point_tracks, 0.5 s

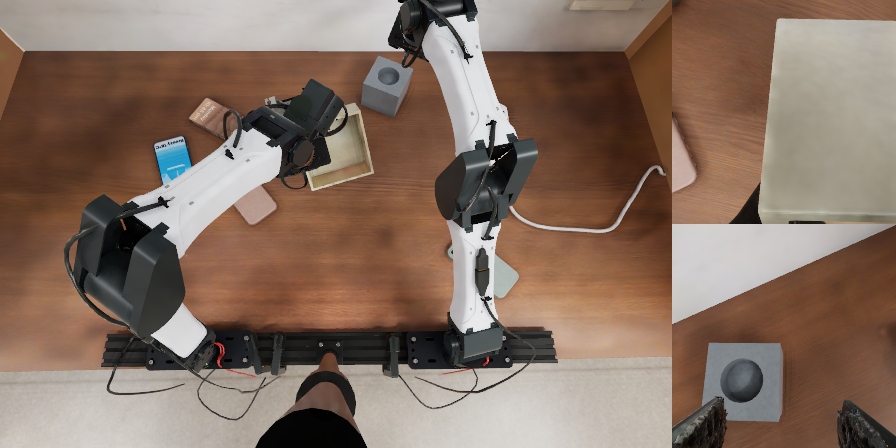R 168 -358 744, 23 -29 93, 90 43 -9, 54. L -66 -134 749, -2 -12 99, 96 -28 -1, 5. Camera 806, 1 -34 -94
0: (420.4, 30.7, 0.632)
1: (404.4, 35.0, 0.747)
2: (438.9, 49.5, 0.741)
10: (297.8, 152.0, 0.630)
11: (308.7, 154.4, 0.749)
12: (296.5, 157.9, 0.749)

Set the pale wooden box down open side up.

0: (420.5, 30.3, 0.631)
1: (404.6, 34.8, 0.746)
2: (439.4, 49.1, 0.739)
10: (288.7, 142.8, 0.648)
11: (305.9, 170.3, 0.763)
12: (296.8, 174.3, 0.762)
